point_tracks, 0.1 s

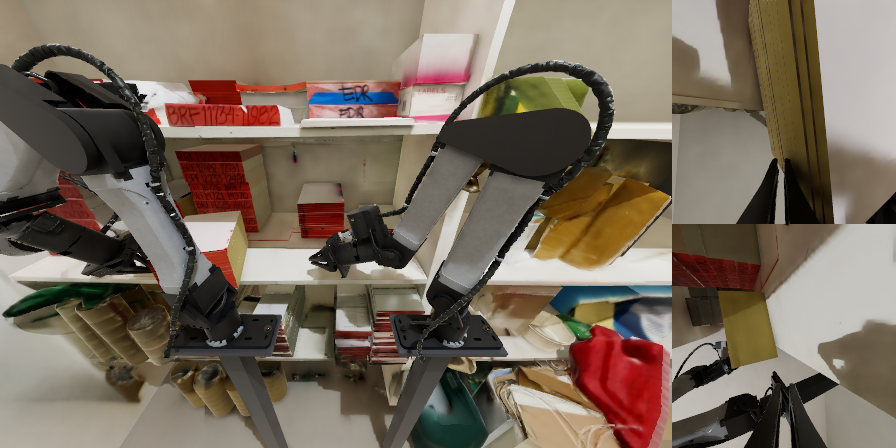R -61 98 534, -86 23 46, 41 85 34, 10. L -439 105 466, 31 54 78, 92 -36 -12, 9. Camera 413, 0 -87 -49
0: (353.2, 252.7, 0.479)
1: (311.4, 255.4, 0.529)
2: (316.3, 264.1, 0.540)
10: (87.0, 245.0, 0.373)
11: (157.4, 266.0, 0.465)
12: (147.7, 270.0, 0.468)

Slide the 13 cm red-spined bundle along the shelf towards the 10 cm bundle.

0: (353.1, 252.7, 0.479)
1: (311.3, 255.5, 0.529)
2: (316.2, 264.1, 0.539)
10: (103.5, 242.4, 0.365)
11: (174.5, 264.6, 0.450)
12: (164.7, 270.0, 0.455)
